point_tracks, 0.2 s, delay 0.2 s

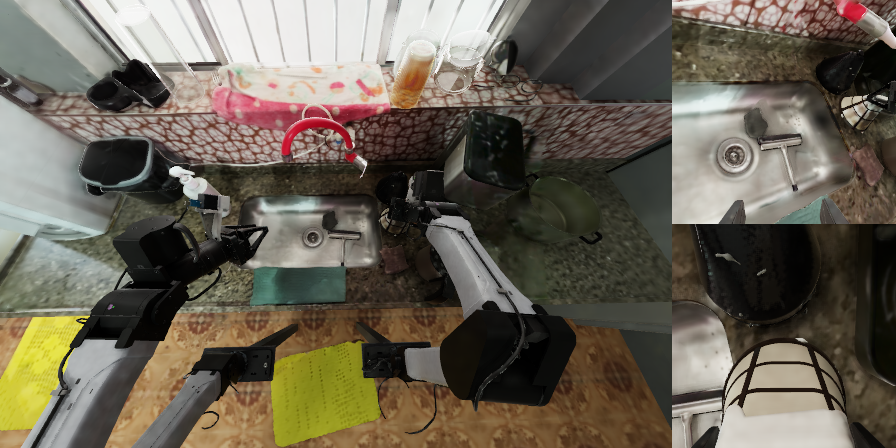R 225 -43 631, 7 -11 99, 97 22 -5, 71. L -190 14 457, 51 -42 75, 85 10 -52, 43. Camera 675, 1 -38 -92
0: (415.6, 213.0, 0.512)
1: (389.8, 208.4, 0.633)
2: (416.7, 214.2, 0.628)
10: (206.7, 256.9, 0.367)
11: (266.0, 231.4, 0.440)
12: (249.7, 228.3, 0.473)

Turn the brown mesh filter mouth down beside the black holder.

0: (413.0, 217.0, 0.537)
1: (390.0, 212.2, 0.659)
2: (414.2, 217.1, 0.653)
10: (206.7, 256.9, 0.367)
11: (266.1, 231.4, 0.440)
12: (249.7, 228.2, 0.473)
